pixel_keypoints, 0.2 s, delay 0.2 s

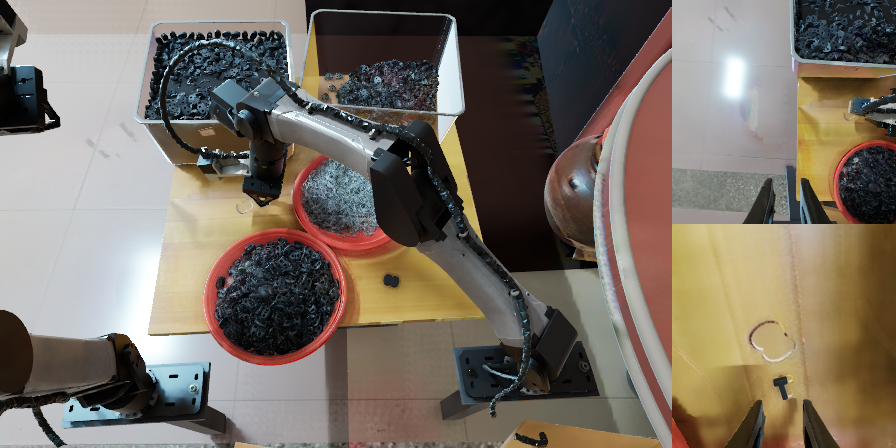R -138 -55 817, -19 48 86, 8 -86 50, 28. L -364 -129 535, -2 3 100, 100 -8 2, 20. Camera 714, 0 -50 -87

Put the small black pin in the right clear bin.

R435413527431483525432456521 L135297500228344500191348500
